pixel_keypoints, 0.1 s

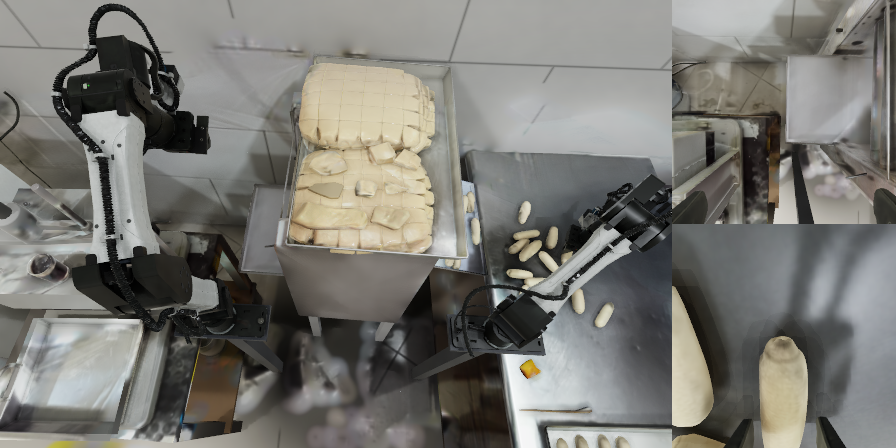R 701 87 1106, -2 47 88, 89 40 -20, 35. L -298 -159 714, 0 1 100, 100 4 0, 94. Camera 1047, 0 -46 -89

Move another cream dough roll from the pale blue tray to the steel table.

R759489450719512455742526456 L316351500
